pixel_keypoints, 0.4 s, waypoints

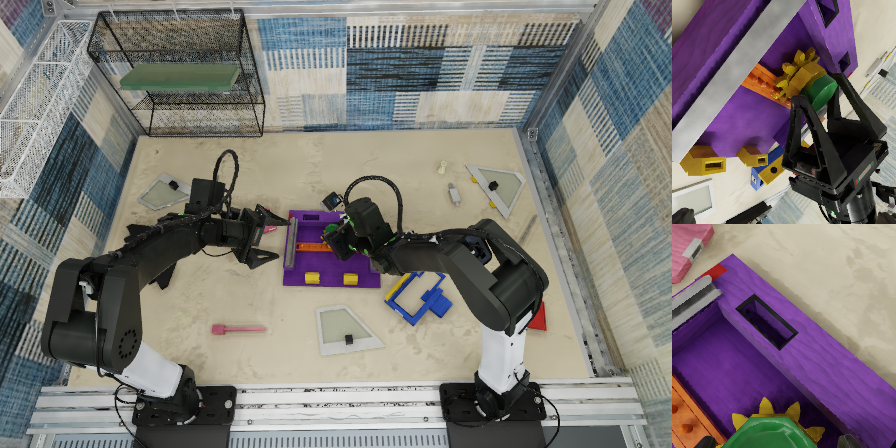R -4 16 974, -51 -16 85, 73 -59 33, 54. L -127 33 893, 78 12 61, 36 -89 -29, 79. Camera 898, -2 -51 -86

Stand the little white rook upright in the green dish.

R539523455497525460522495463 L392514500450495501436549499
